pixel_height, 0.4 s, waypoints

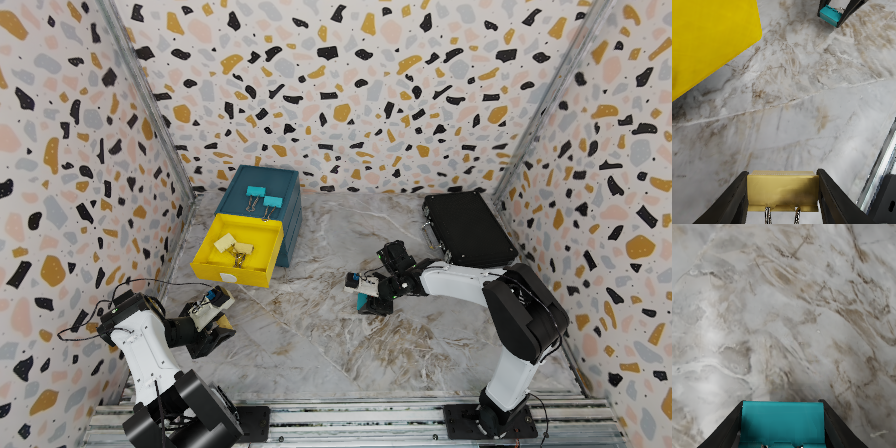R 97 833 435, -57 82 7, 8 -2 100, 49. L -236 727 319, 57 70 44, 62 0 -79, 48. Camera 874, 2 75 66, 100 -3 0

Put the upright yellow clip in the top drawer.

R352287071510532512458 L222300209489486505456
